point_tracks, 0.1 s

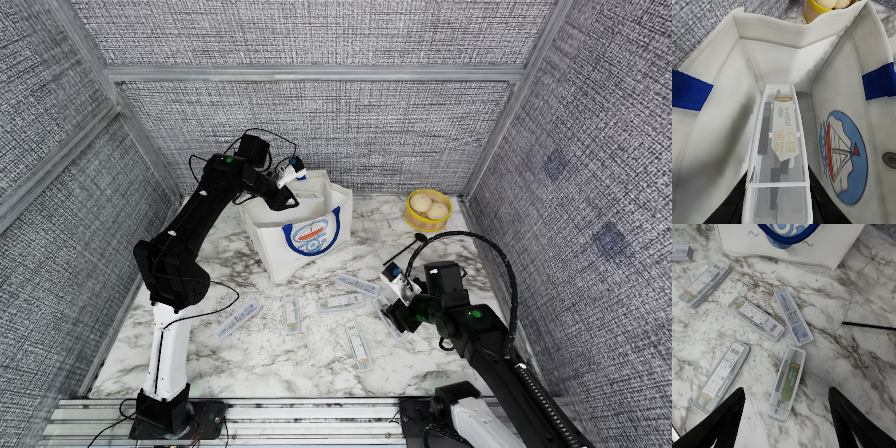R 148 195 693, -42 11 90, 72 -56 41, 74. L -131 -72 811, 51 22 83, 56 65 -51, 40. Camera 795, 0 -64 -77
0: (429.5, 309.0, 0.585)
1: (382.7, 314.2, 0.673)
2: (406.1, 289.0, 0.712)
10: (261.5, 185.9, 0.711)
11: (296.3, 205.8, 0.796)
12: (286.8, 193.5, 0.826)

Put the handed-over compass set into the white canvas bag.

0: (432.1, 330.8, 0.599)
1: (389.2, 323.5, 0.703)
2: (419.2, 307.3, 0.727)
10: (272.2, 198.4, 0.763)
11: (297.7, 214.3, 0.860)
12: (294.3, 210.6, 0.870)
